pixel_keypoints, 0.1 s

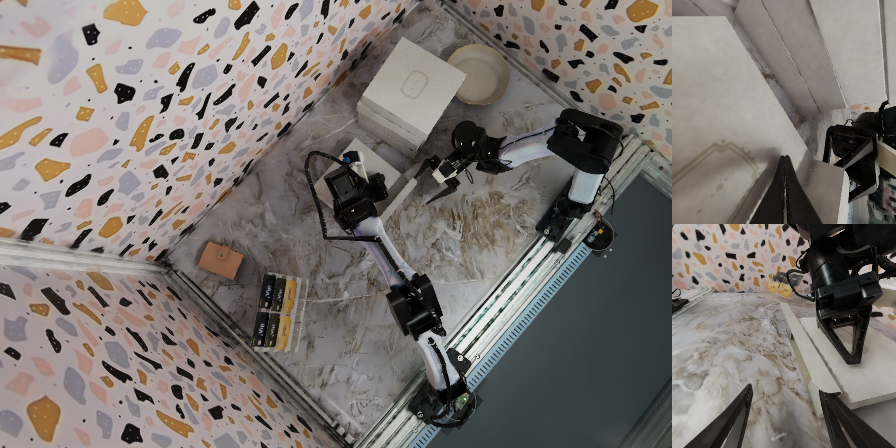R 233 -90 1130, -76 63 13, -63 -77 8, 69. L 124 -125 1142, 51 -51 69, 70 -21 -68, 0. Camera 1164, 0 -16 -99

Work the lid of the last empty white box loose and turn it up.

R621412511598475512575436523 L524463504546432508541435507
